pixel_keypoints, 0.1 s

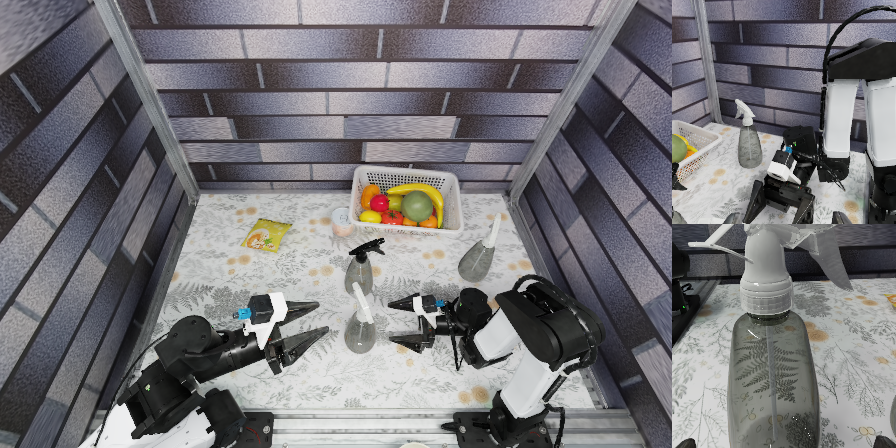R 142 236 811, -99 0 11, 7 -76 64, 83. L -35 157 550, 93 -30 22, 37 72 -58, 45. Camera 884, 0 -63 -77

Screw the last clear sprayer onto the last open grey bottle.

done
